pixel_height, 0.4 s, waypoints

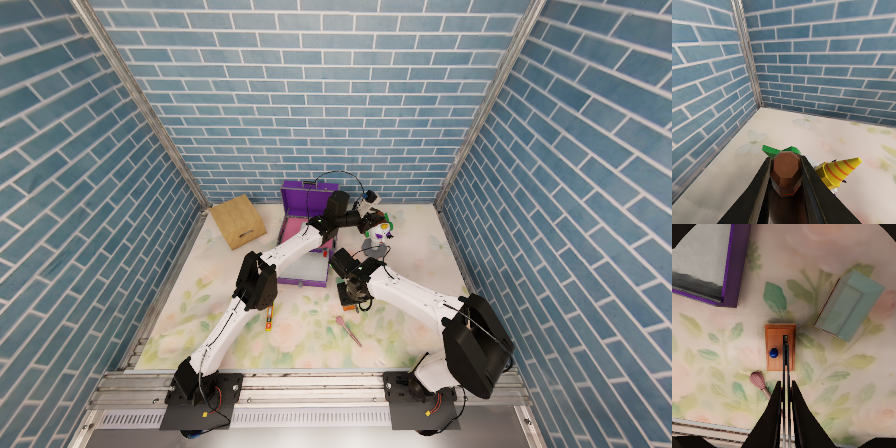R 61 722 290, -5 98 19, 97 0 23, 11. L 163 605 545, 93 21 32, 33 0 -95, 28. Camera 801, 1 77 64, 100 -1 0

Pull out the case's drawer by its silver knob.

R352298073498501499497 L379215196500500500493
